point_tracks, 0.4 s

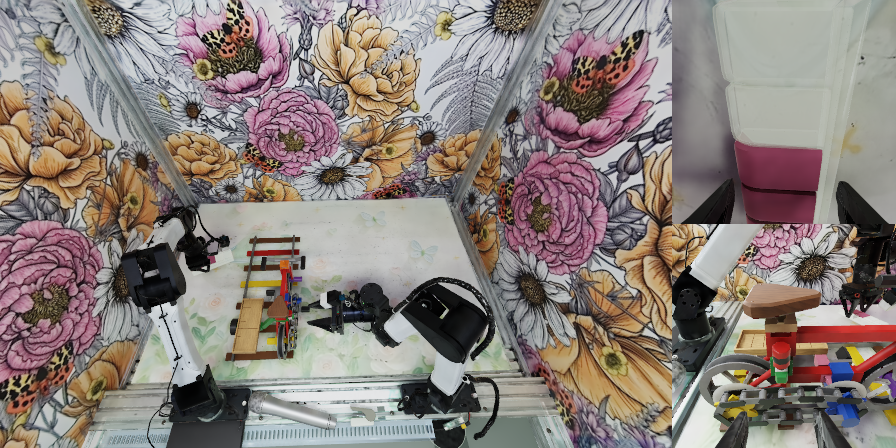R -68 255 772, -99 8 8, -2 -77 64, 45. L -483 142 1005, 0 60 80, 43 72 -54, 65. Camera 885, 0 -63 -77
0: (354.5, 311.9, 0.763)
1: (311.6, 326.0, 0.752)
2: (312.5, 303.5, 0.793)
10: (190.5, 244.9, 0.909)
11: (206.5, 272.0, 0.981)
12: (202.6, 253.5, 1.028)

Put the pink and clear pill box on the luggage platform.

0: (354.5, 311.9, 0.763)
1: (311.6, 326.1, 0.751)
2: (312.5, 303.4, 0.793)
10: (190.6, 245.0, 0.909)
11: (205.6, 267.4, 0.993)
12: (203.6, 257.9, 1.017)
